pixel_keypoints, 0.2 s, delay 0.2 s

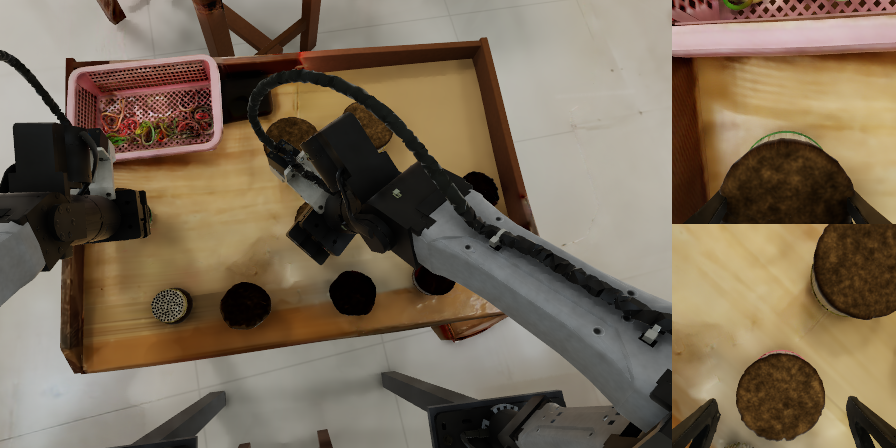R -23 -16 585, -38 1 92, 60 -76 25, 91. L -317 -13 605, -14 -6 99, 99 -10 13, 63. Camera 636, 10 -27 -96

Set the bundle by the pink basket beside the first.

R535434478471488483523403484 L234485409304473425255477430
